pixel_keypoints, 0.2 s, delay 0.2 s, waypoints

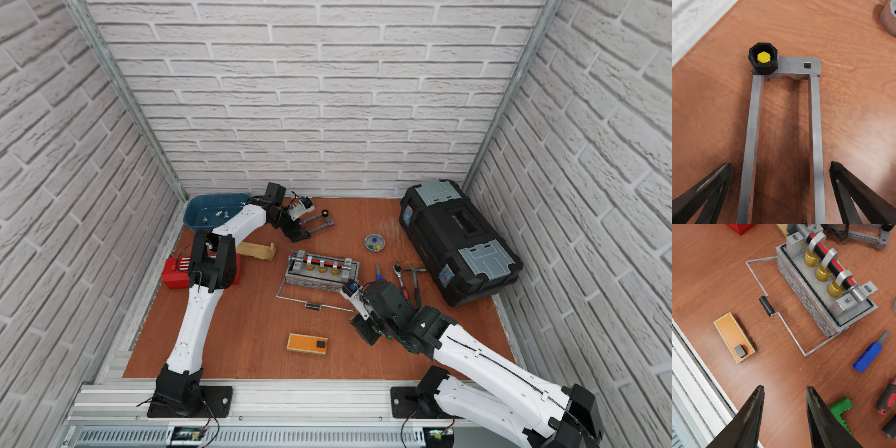R 56 240 760, -46 18 87, 67 -57 47, 39. L -128 14 1100, 53 27 81, 49 68 -55, 84. Camera 886, 1 -64 -77

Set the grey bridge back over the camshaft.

R549645499513652496529623501 L446492499472519502462494496
